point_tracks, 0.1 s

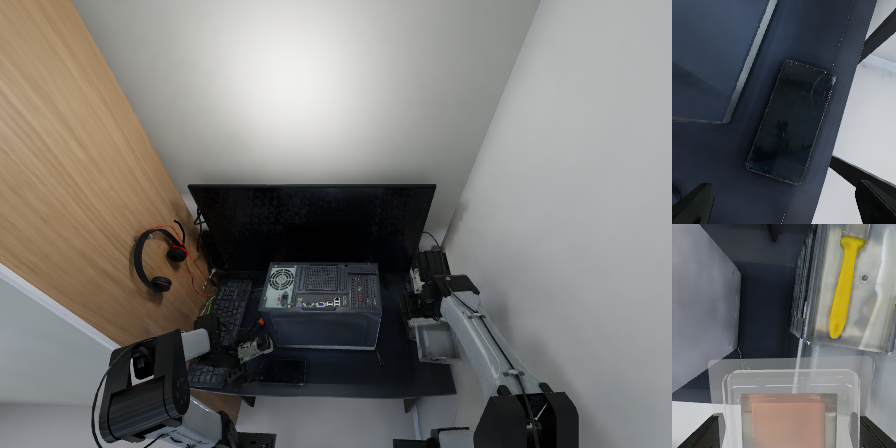R 233 238 740, 5 44 90, 100 -8 -1, 77. L -238 419 801, 52 48 70, 31 67 -68, 90. Camera 984, -2 -70 -71
0: (430.9, 300.9, 0.633)
1: (401.8, 310.1, 0.740)
2: (436.3, 307.2, 0.740)
10: (225.2, 357.0, 0.716)
11: (259.5, 381.2, 0.764)
12: (255.8, 344.3, 0.838)

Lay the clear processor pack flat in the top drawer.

0: (439.7, 306.8, 0.630)
1: (408.7, 312.3, 0.740)
2: (441.5, 311.2, 0.739)
10: (225.2, 357.0, 0.716)
11: (259.6, 381.3, 0.763)
12: (255.7, 344.2, 0.839)
